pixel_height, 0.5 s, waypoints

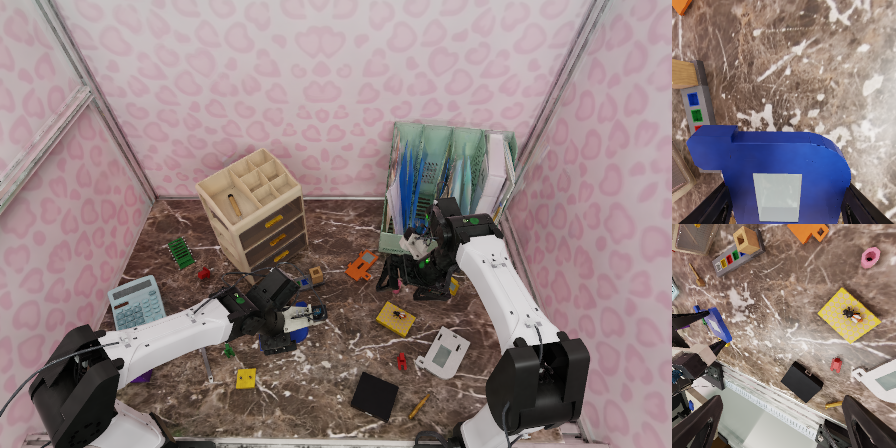R 128 702 389, -49 87 3, 87 48 4, 96. L -120 818 361, 23 93 29, 17 25 -95, 76. Camera 912, -1 77 63, 100 1 0

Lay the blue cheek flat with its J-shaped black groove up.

R358285219463504542500 L292312154548512469486
